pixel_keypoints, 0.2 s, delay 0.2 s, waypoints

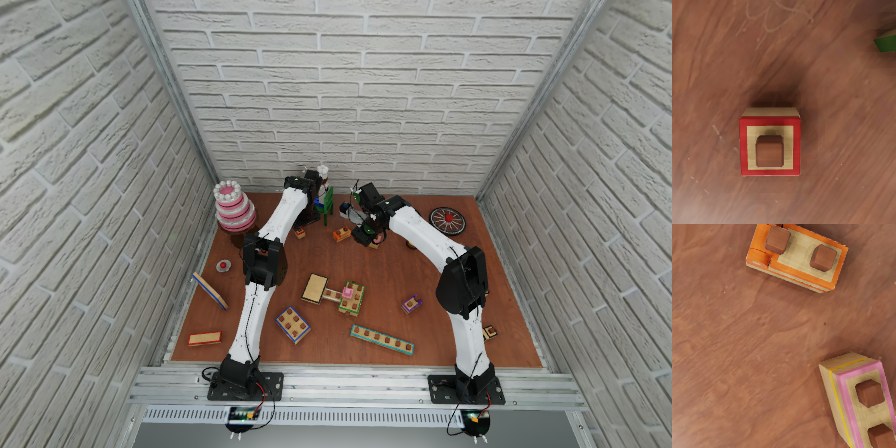R 88 37 936, -20 30 93, 63 -69 36, 49. L -122 3 1009, -15 43 89, 84 -42 34, 55. Camera 889, 1 -62 -79

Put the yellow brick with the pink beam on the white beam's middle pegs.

R548490567532527542539503557 L468475488473492488458504492
